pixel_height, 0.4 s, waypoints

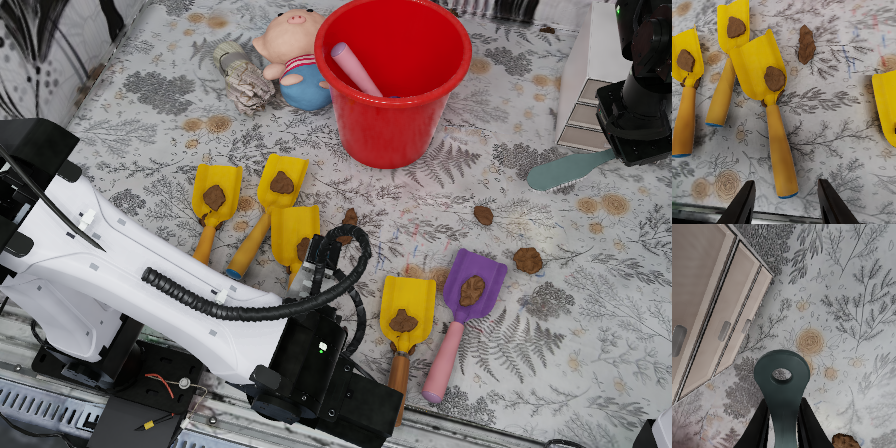R 362 614 479, 23 95 21, 20 17 -97, 21. L -52 646 264, 1 77 64, 94 20 -26, 43. Camera 729, -1 86 51, 100 1 0

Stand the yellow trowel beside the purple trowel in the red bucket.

R625148116500500500479 L291321063513484486501
